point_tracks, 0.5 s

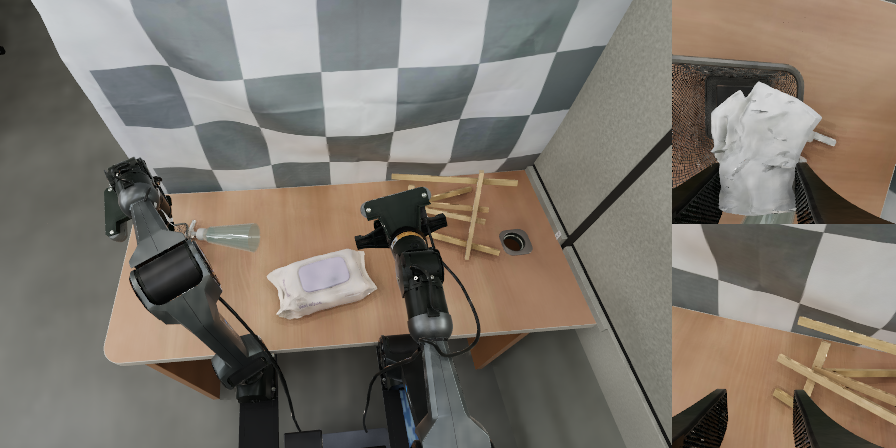R 114 -14 801, -4 -38 93, 96 -26 -6, 35. L -381 5 907, -8 40 91, -25 -89 37, 37. Camera 913, -3 -52 -85
0: (405.7, 242.3, 0.690)
1: (380.0, 220.6, 0.803)
2: (407.1, 213.3, 0.799)
10: (148.3, 202.1, 0.797)
11: (165.5, 215.0, 0.917)
12: (167.7, 237.8, 0.896)

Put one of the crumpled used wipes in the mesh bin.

0: (405.7, 242.3, 0.690)
1: (379.8, 220.7, 0.803)
2: (407.3, 213.3, 0.799)
10: (143.5, 204.6, 0.797)
11: (162.8, 219.2, 0.916)
12: (164.4, 239.3, 0.896)
